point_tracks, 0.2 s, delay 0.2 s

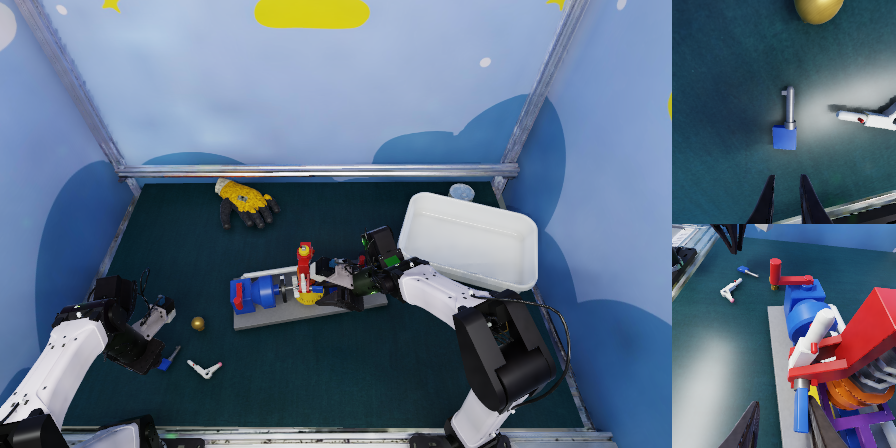R -33 156 854, -85 31 41, -2 -82 57, 32. L -393 293 821, 4 56 83, 92 30 -25, 18. Camera 883, 0 -64 -77
0: (369.0, 280.4, 0.804)
1: (321.1, 305.0, 0.839)
2: (321.0, 283.3, 0.869)
10: (124.5, 343.8, 0.722)
11: (159.7, 364.2, 0.816)
12: (145.3, 357.3, 0.825)

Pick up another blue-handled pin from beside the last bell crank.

0: (369.0, 280.3, 0.804)
1: (321.1, 304.8, 0.839)
2: (321.1, 283.4, 0.868)
10: (127.8, 347.8, 0.735)
11: (167.9, 368.2, 0.828)
12: (143.7, 356.9, 0.843)
